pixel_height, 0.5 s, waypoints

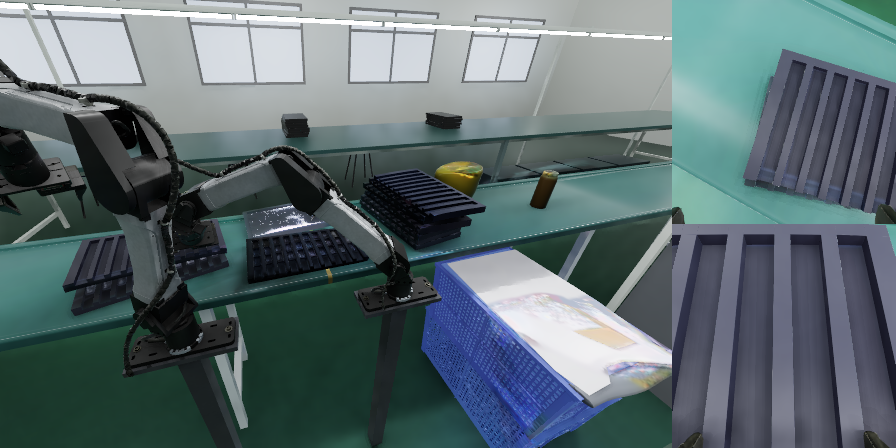R -407 428 641, -37 69 62, 88 5 48, 78. L -599 238 507, -39 83 41, 71 -1 71, 93. Camera 509, 0 50 87, 100 0 0

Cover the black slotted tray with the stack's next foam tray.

R195254048498495497495 L049202271500500500501
